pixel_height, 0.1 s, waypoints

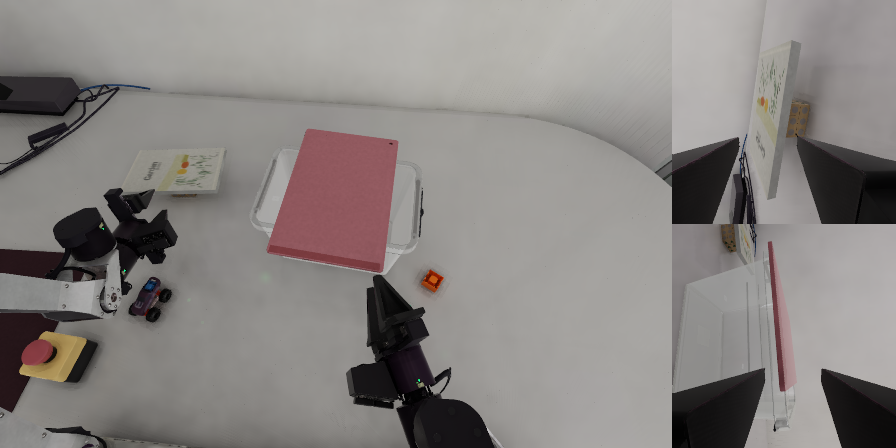R 58 439 153, -29 0 96, 12 -99 4, 46. L -364 530 364, -1 34 94, 13 93 -34, 50. Camera 635, 0 86 51, 100 0 0

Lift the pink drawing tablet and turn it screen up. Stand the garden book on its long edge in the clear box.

R371288193501498497499 L159205094500499499498
